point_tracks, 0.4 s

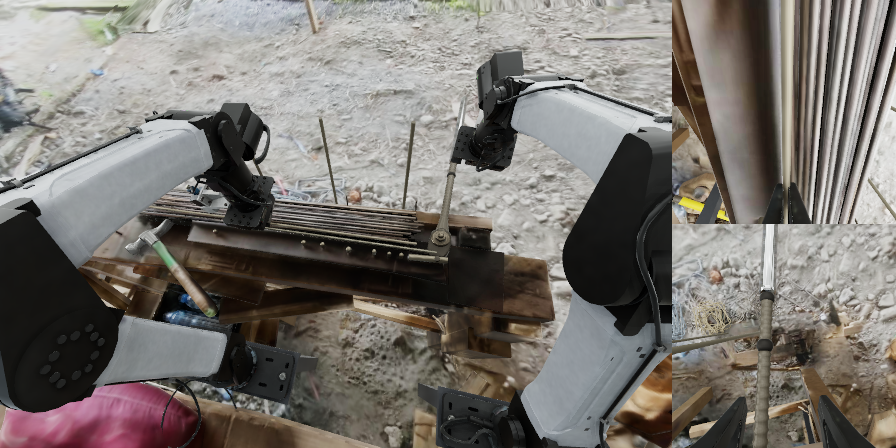R 300 -139 600, 22 11 97, 94 26 -24, 51. L -144 -6 558, 10 44 89, 19 -89 41, 5. Camera 563, -10 -45 -89
0: (490.2, 138.2, 0.484)
1: (455.4, 157.8, 0.609)
2: (489.6, 164.3, 0.592)
10: (241.4, 188.9, 0.451)
11: (267.4, 215.9, 0.563)
12: (263.7, 226.7, 0.553)

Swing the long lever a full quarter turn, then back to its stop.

0: (488.7, 137.6, 0.486)
1: (454.7, 157.2, 0.611)
2: (488.7, 163.6, 0.593)
10: (240.8, 191.7, 0.449)
11: (266.6, 220.6, 0.559)
12: (263.5, 229.2, 0.550)
